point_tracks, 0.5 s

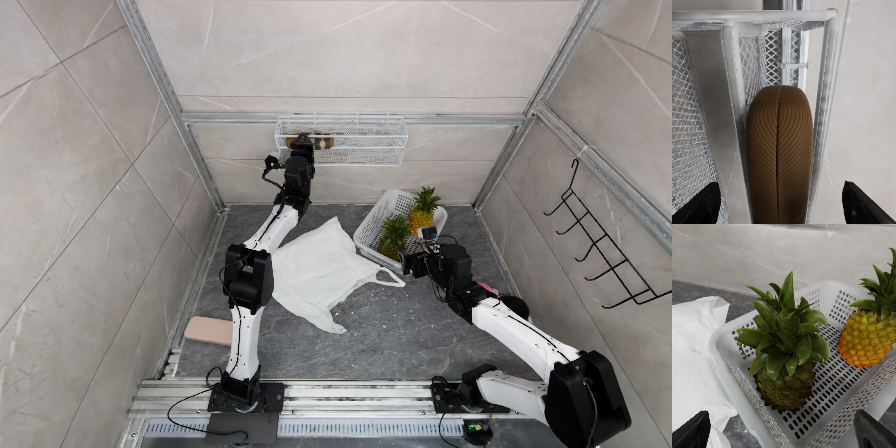R 241 79 842, -31 -41 86, 94 -25 22, 92. L -102 -253 885, 0 -84 54, 1 -54 -84, 76. Camera 897, 1 -65 -76
0: (438.3, 271.5, 0.740)
1: (397.7, 254.5, 0.830)
2: (429.6, 244.8, 0.855)
10: (302.1, 173.7, 0.821)
11: (303.2, 134.1, 0.845)
12: (305.8, 157.2, 0.926)

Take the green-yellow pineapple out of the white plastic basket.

0: (417.2, 250.1, 0.825)
1: (386.3, 233.9, 0.916)
2: (408.5, 227.7, 0.934)
10: (301.9, 174.2, 0.822)
11: (303.0, 133.1, 0.841)
12: (305.7, 159.0, 0.932)
